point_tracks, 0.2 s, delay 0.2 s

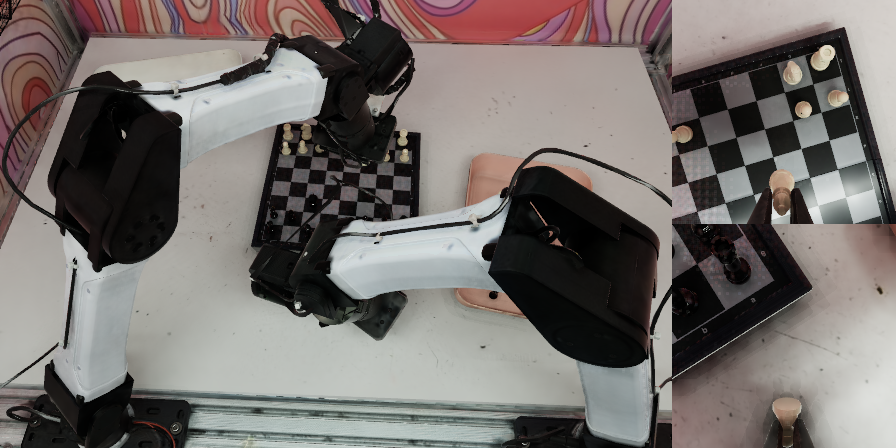R 60 103 753, 33 12 94, 78 53 -34, 8. L 41 -111 794, 19 17 97, 92 30 -23, 9. Camera 708, -1 -53 -85
0: (352.8, 297.6, 0.641)
1: (370.2, 291.3, 0.758)
2: (385.9, 302.6, 0.749)
10: (350.5, 120.8, 0.678)
11: (372.4, 152.4, 0.791)
12: (354.3, 147.2, 0.798)

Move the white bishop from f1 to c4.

0: (352.6, 297.5, 0.641)
1: (372.1, 292.9, 0.757)
2: (383.7, 301.2, 0.750)
10: (357.0, 133.4, 0.695)
11: (373.2, 164.0, 0.809)
12: (360.7, 160.3, 0.813)
